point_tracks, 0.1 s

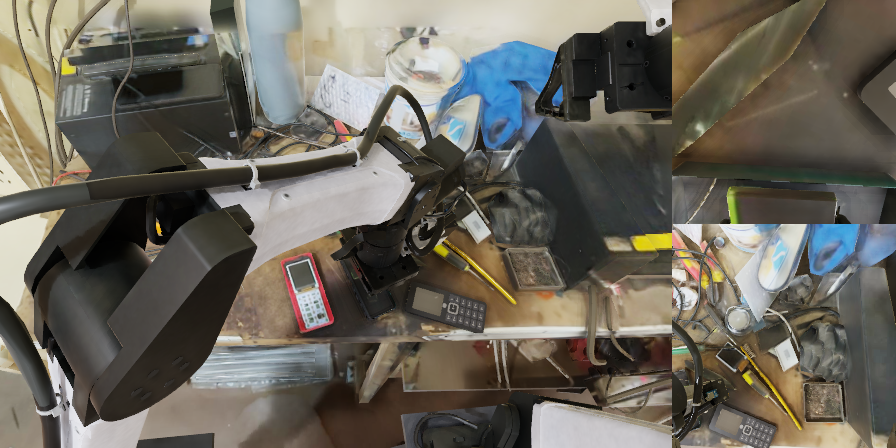R 242 -114 390, -8 1 100, 100 -5 8, 92. L 50 72 596, -2 50 87, 44 78 -44, 43. Camera 578, 4 -51 -86
0: (723.2, 46.8, 0.271)
1: (537.1, 104.1, 0.386)
2: (649.8, 100.8, 0.395)
10: (379.5, 234.4, 0.492)
11: (381.2, 292.8, 0.582)
12: (360.4, 256.2, 0.609)

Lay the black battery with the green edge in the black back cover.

0: (723.2, 46.8, 0.270)
1: (537.1, 104.0, 0.385)
2: (649.8, 100.8, 0.395)
10: (374.2, 241.0, 0.500)
11: (373.2, 298.6, 0.589)
12: (354.1, 264.3, 0.615)
